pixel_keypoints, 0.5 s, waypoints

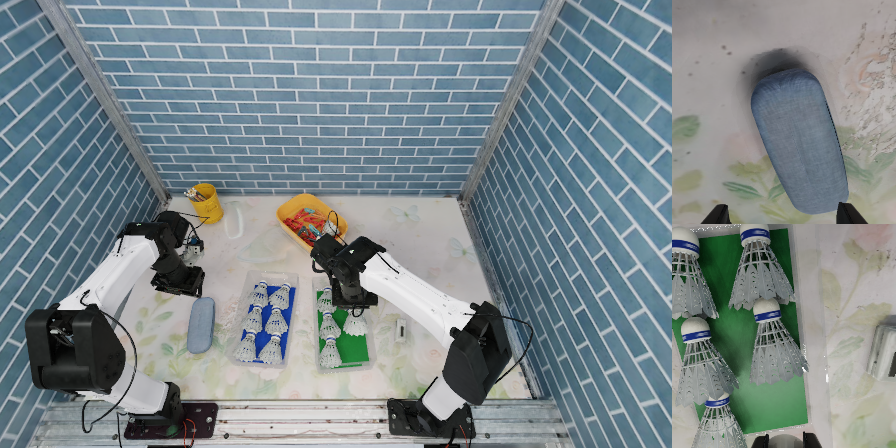R 49 195 780, 9 51 86, 100 -3 -8, 18. L -385 179 824, -2 64 77, 99 14 -8, 50. Camera 881, 1 -64 -77

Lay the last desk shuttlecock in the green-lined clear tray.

R514630501510645505521643509 L337566500366605500342600499
